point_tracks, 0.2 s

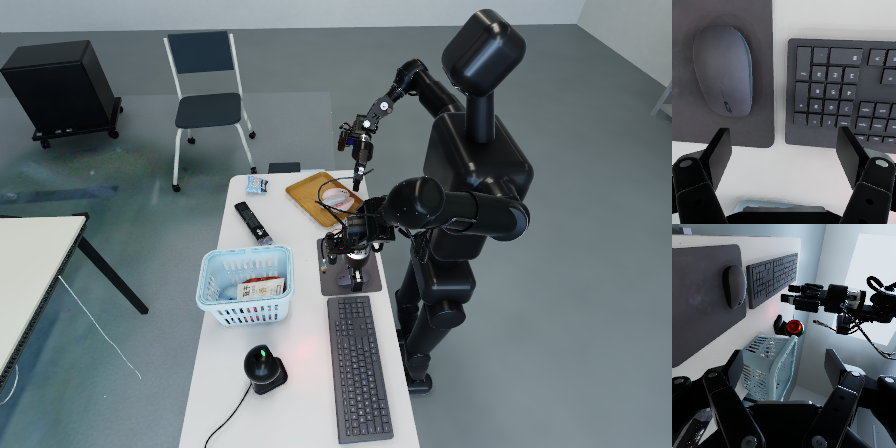R 73 -131 1313, -15 91 -39, 10 -38 -92, 81. L 51 167 1183, -4 62 78, 11 78 -61, 77. Camera 1079, 0 -71 -71
0: (361.9, 155.8, 1.359)
1: (355.2, 192.1, 1.359)
2: (359.7, 178.2, 1.266)
10: (355.8, 256.8, 1.089)
11: (354.9, 292.6, 1.153)
12: (350.6, 265.1, 1.213)

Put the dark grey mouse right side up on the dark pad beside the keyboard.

0: (361.9, 155.7, 1.359)
1: (355.2, 192.1, 1.360)
2: (359.7, 178.2, 1.266)
10: (355.7, 257.2, 1.083)
11: (354.7, 293.2, 1.147)
12: (350.2, 265.3, 1.207)
